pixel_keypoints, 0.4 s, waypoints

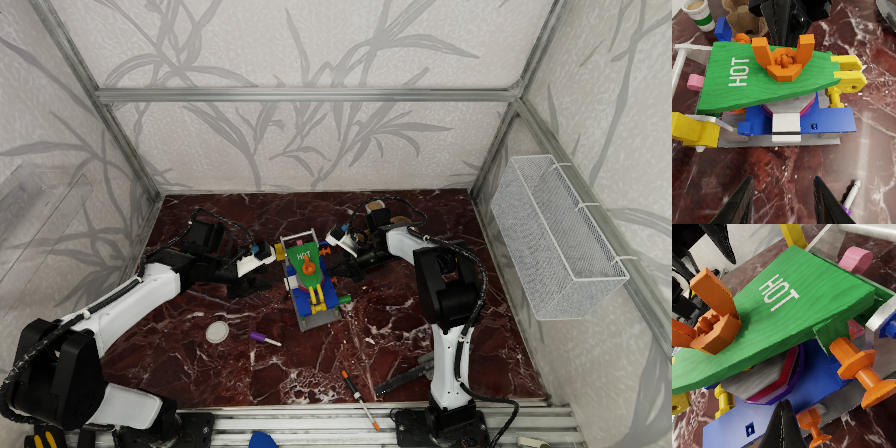R -15 129 914, -88 40 27, 9 -41 91, 0. L -175 135 838, 69 25 68, 30 76 -57, 43. Camera 892, 0 -63 -78

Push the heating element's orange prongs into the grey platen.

R535547500494575500495569500 L380574498427606495422569502
